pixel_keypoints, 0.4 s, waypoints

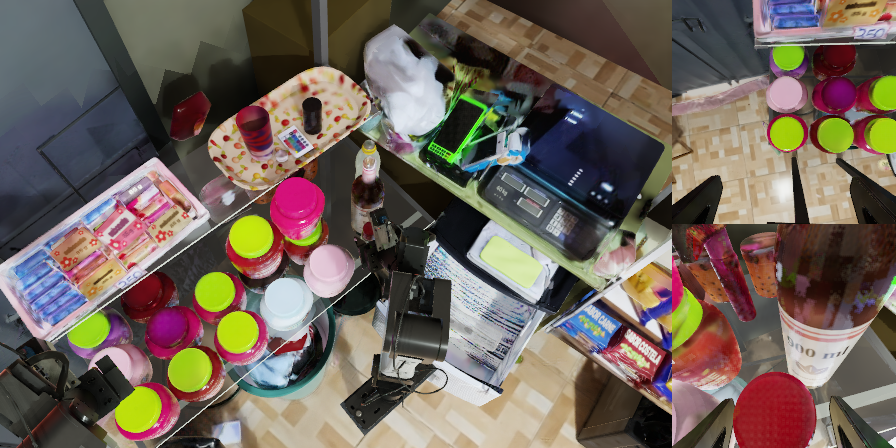R 82 25 1207, -41 -47 78, 89 -40 22, 69. L -389 263 792, -32 7 95, 76 -57 30, 92. Camera 1231, 0 -45 -89

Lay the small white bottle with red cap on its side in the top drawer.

R560556500526522504543510496 L237786500283717500217789500
